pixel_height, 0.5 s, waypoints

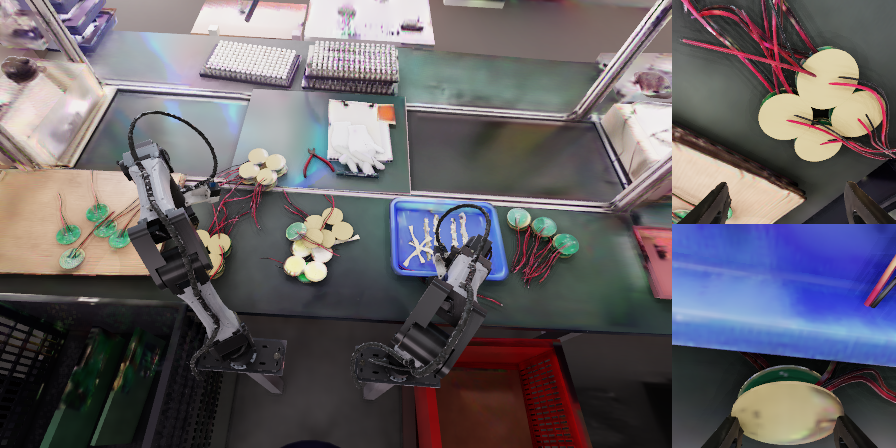R 306 938 322, 4 100 6, 99 -5 11, 59. L -376 834 483, 0 100 -1, 55 -1 -84, 75. Camera 964, 2 87 50, 100 -2 0

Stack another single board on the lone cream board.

R442297027499501501486 L186222130500500500501
